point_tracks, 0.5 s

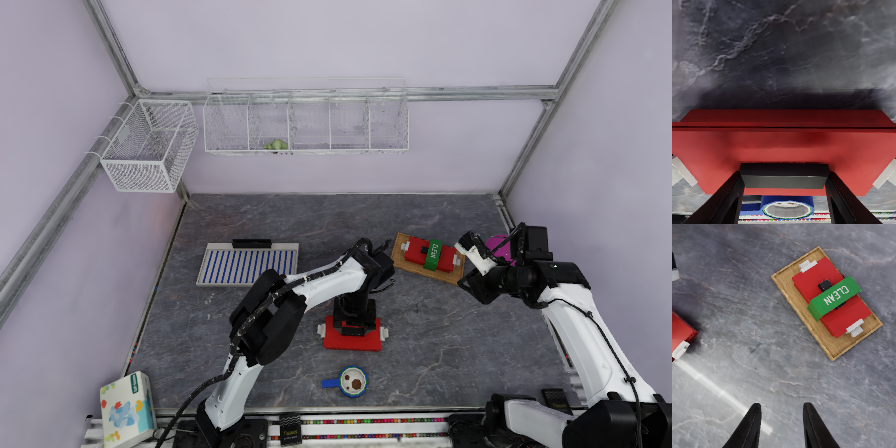R 313 134 811, -34 16 93, 81 -45 38, 29. L 44 272 879, -2 76 65, 100 4 -3, 60. Camera 894, 1 -64 -77
0: (507.6, 279.9, 0.700)
1: (460.0, 285.7, 0.802)
2: (473.7, 275.1, 0.820)
10: (355.5, 300.7, 0.801)
11: (368.5, 330.1, 0.878)
12: (337.6, 328.4, 0.880)

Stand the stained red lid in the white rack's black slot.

0: (507.6, 279.9, 0.700)
1: (459.8, 285.8, 0.802)
2: (473.8, 275.0, 0.821)
10: (356.6, 285.4, 0.743)
11: (368.4, 318.7, 0.820)
12: (338.2, 317.0, 0.821)
